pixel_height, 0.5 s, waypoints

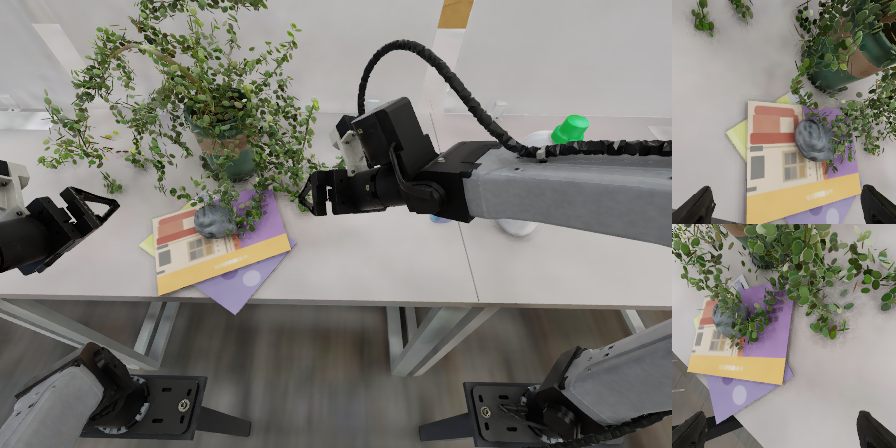R -14 412 348, -61 67 42, 78 45 43, 92. L -376 394 284, 12 64 76, 82 -49 28, 92. Camera 566, 0 82 58, 100 0 0

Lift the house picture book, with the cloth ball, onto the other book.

R327196154501501500501 L090221172500500500501
